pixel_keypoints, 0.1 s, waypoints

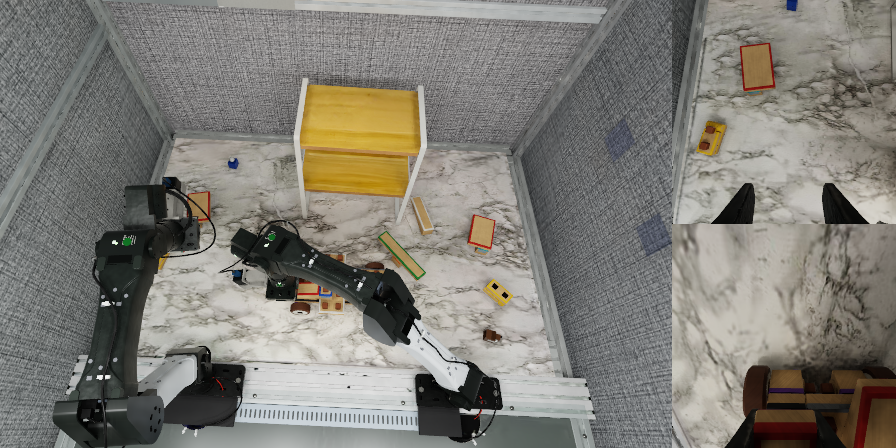R -121 164 926, 0 49 87, 5 -87 49, 31. L -329 12 829, -3 -11 99, 100 -2 3, 45. Camera 981, 2 -48 -88

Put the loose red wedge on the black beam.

R447574511451607519452595502 L329521500368508500335510500
